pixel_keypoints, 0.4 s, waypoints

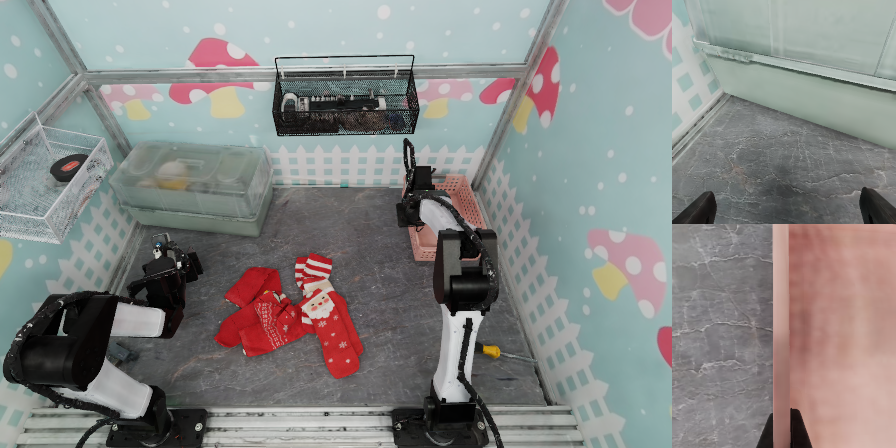R 226 -18 1030, 7 13 99, 100 -8 -6, 5. L -432 86 920, -34 -50 80, 94 -25 24, 81. Camera 881, 0 -62 -78

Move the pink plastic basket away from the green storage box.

R581485517565498516586495513 L304566566314521545298527560
